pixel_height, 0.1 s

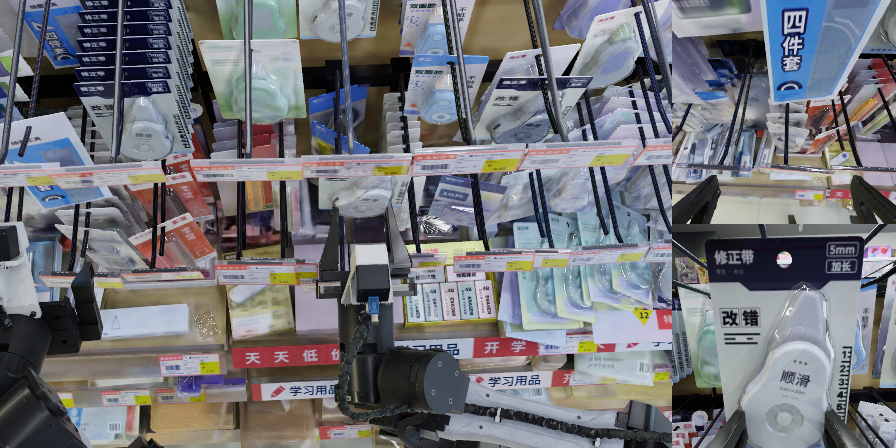R 27 759 310, -3 -30 95, 100 2 4, 51. L -311 802 253, -7 56 83, 100 1 8, 93. Camera 1213, 0 93 36, 100 0 0

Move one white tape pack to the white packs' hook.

R352209460502496498482 L042277411500500500501
